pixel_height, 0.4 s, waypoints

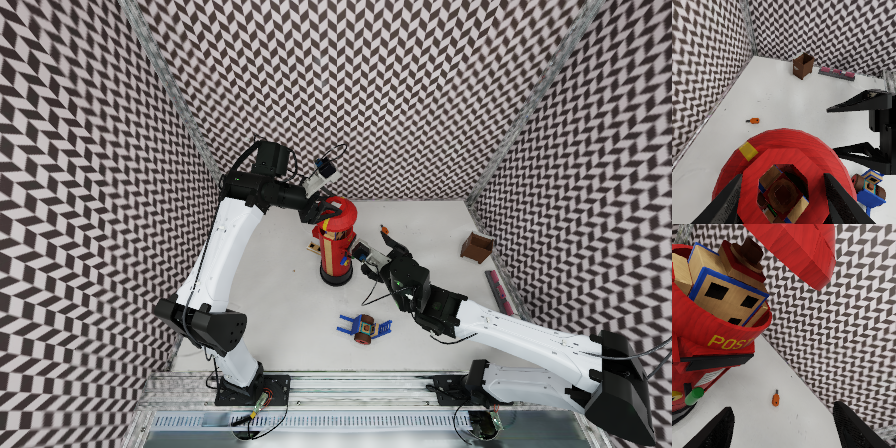R 103 530 357, -28 21 94, 62 -71 35, 71. L -10 426 411, 82 51 25, 29 0 -96, 55. Camera 797, -1 78 63, 100 1 0

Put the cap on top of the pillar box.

R375244268500499500501 L334207359501500501459
